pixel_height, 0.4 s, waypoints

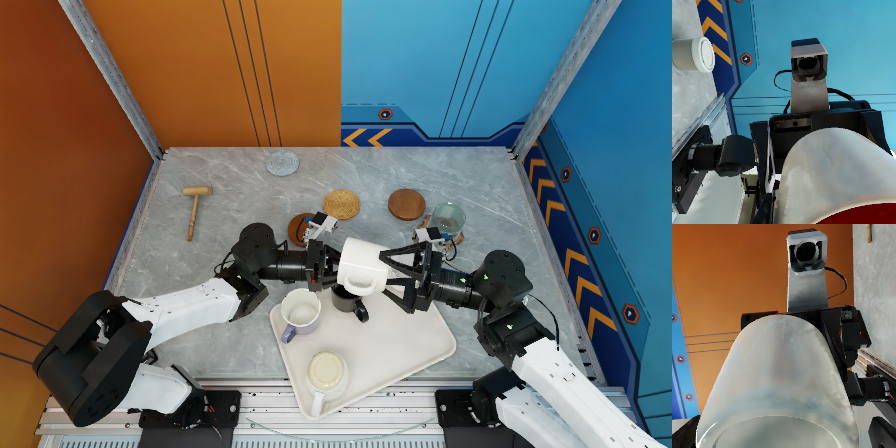R 81 572 276, -97 2 26, 0 100 -9, 92. L 34 605 298, 100 1 -5, 0 -100 -3, 11. Camera 847, 0 84 55, 100 0 0

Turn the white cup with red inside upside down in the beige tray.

R376266281502502502501 L356269242500500500489
